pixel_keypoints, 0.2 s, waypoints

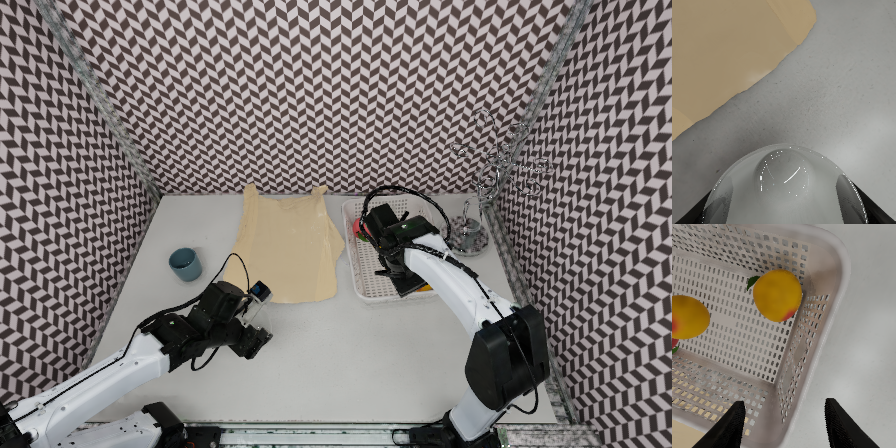R 161 127 835, 22 40 89, 42 78 -46, 59. L -185 241 821, 37 20 91, 77 48 -41, 74. Camera 892, -1 -63 -78

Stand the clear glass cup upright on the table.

R564540511555545512577586511 L403670492448682490426645489
